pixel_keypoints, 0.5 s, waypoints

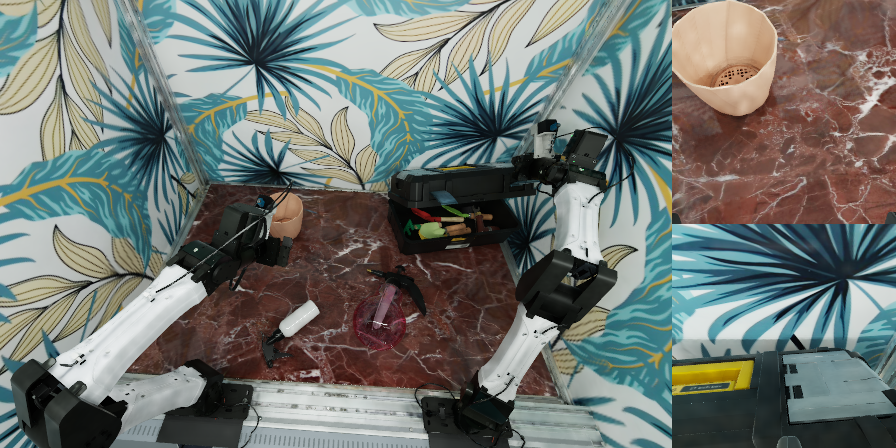R 502 -177 809, -11 -41 90, 99 -4 11, 0. L -160 40 717, 20 -13 97, 96 23 -17, 94. Camera 817, 3 -63 -77

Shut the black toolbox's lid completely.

R684409498649393493655391494 L412540500458533499414516501
